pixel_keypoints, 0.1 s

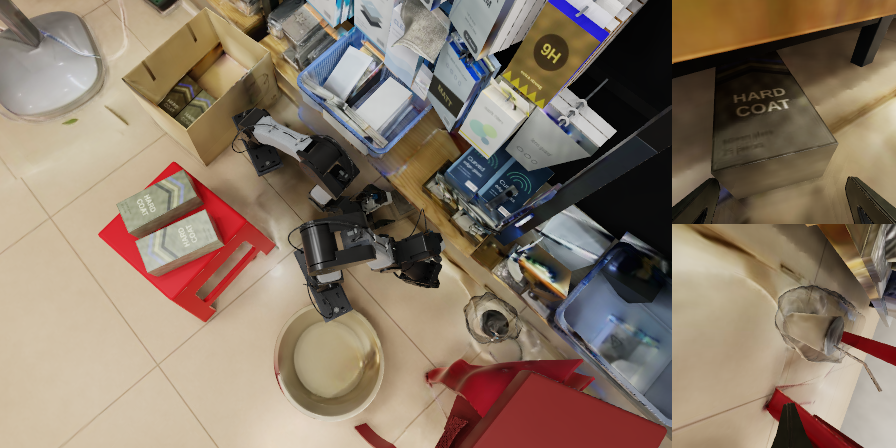R 269 161 1144, 66 49 56, 62 6 -78, 0. L 162 -50 1328, 92 -7 38, 18 94 -27, 91. Camera 1304, 0 -28 -96

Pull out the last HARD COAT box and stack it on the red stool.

R574560500596588500602590500 L522480500561504499553450501
